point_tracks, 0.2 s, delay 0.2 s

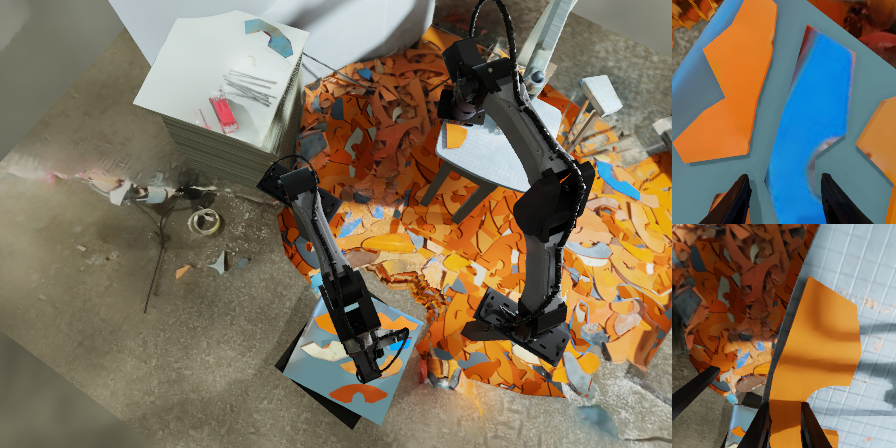R 278 -251 985, 5 2 100, 98 18 -5, 23. L 125 355 1281, 39 17 90, 20 94 -27, 52. Camera 1420, 0 -28 -96
0: (466.8, 102.3, 0.865)
1: (444.5, 116.6, 0.986)
2: (462.6, 119.6, 0.984)
10: (363.7, 342.8, 1.172)
11: (379.4, 351.4, 1.271)
12: (374.1, 327.7, 1.290)

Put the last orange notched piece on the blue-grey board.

0: (469.3, 97.3, 0.849)
1: (451.3, 113.9, 0.969)
2: (459.9, 115.3, 0.968)
10: (366.1, 347.4, 1.147)
11: (382.6, 358.1, 1.243)
12: (376.6, 331.9, 1.266)
